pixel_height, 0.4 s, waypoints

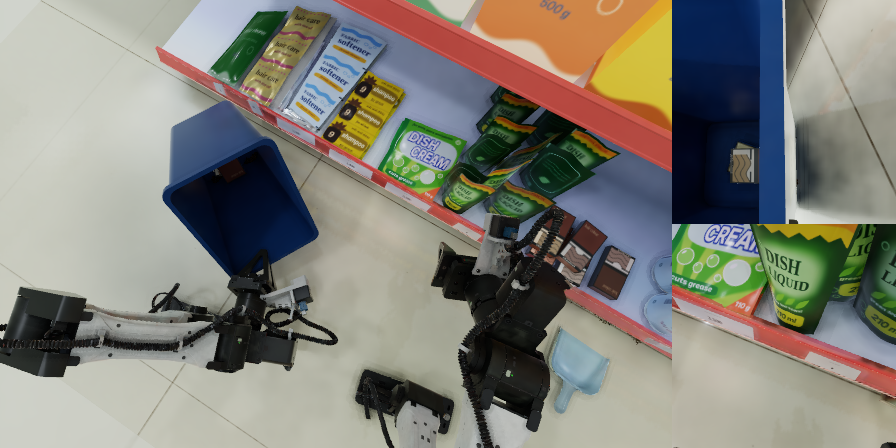R 221 624 99, 4 71 71, 99 7 -12, 81. L -145 747 109, 14 28 95, 16 94 -30, 7. Camera 861, 0 97 23, 100 0 0

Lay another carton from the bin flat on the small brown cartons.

R376231248521464498501 L264256115500500500493
